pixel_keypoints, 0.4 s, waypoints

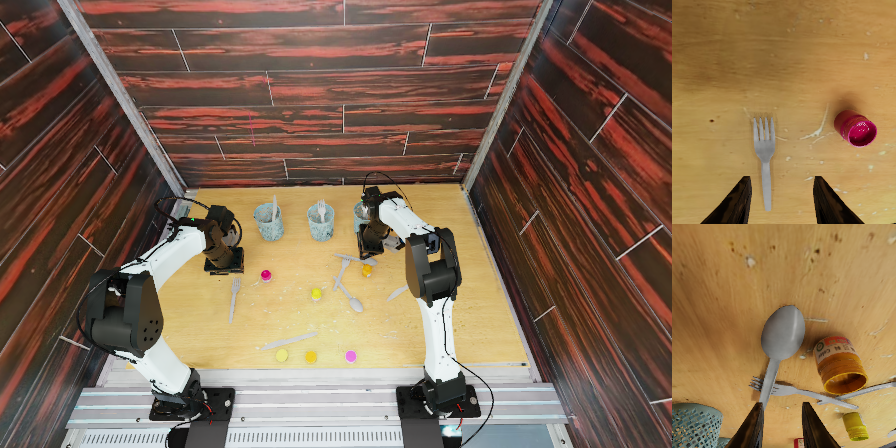R 86 96 976, -26 63 74, 7 77 -63, 28. L -306 142 905, 6 52 85, 100 -8 -2, 44. Camera 881, -1 -62 -78

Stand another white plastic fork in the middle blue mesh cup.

R538506499523528503525550496 L383545514408576506384578503
